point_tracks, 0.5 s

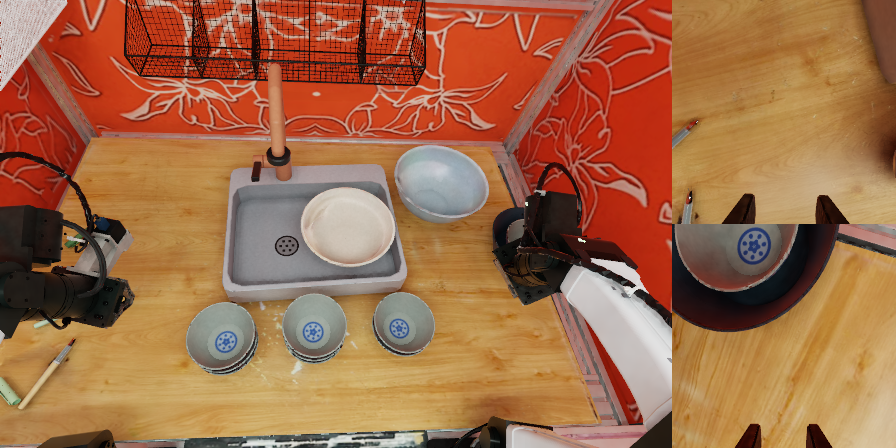R 333 94 687, 19 21 96, 39 88 -27, 26. L -351 118 584, 2 21 98, 97 21 -7, 34. Camera 717, 7 -56 -83
0: (533.2, 267.5, 0.572)
1: (505.9, 262.9, 0.693)
2: (518.5, 285.0, 0.681)
10: (60.5, 296.4, 0.466)
11: (133.5, 300.9, 0.582)
12: (102.1, 293.3, 0.586)

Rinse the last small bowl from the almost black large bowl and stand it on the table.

0: (551.7, 240.7, 0.597)
1: (534.8, 248.0, 0.712)
2: (539.9, 270.8, 0.696)
10: (60.5, 296.4, 0.466)
11: (133.4, 300.9, 0.582)
12: (102.2, 293.4, 0.586)
